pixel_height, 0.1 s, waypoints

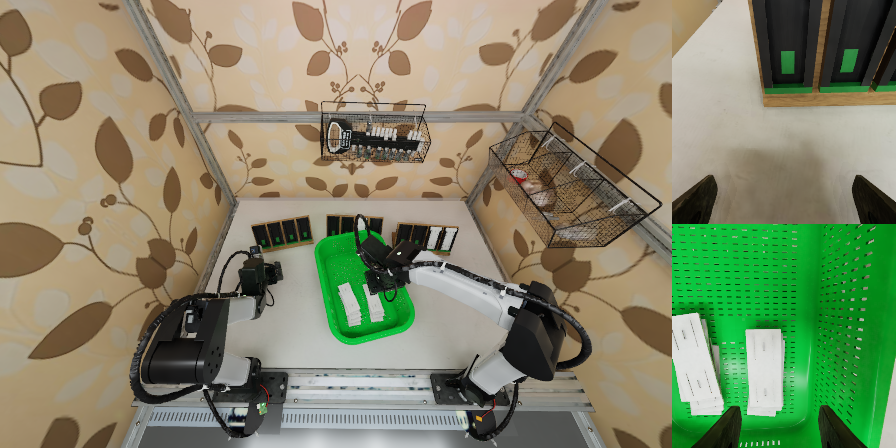R 136 680 309, -1 97 24, 97 -5 23, 54. L -276 748 409, -19 56 80, 98 2 22, 94. Camera 792, -1 77 63, 100 1 0

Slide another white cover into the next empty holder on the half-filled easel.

R376283114503500505501 L264267044
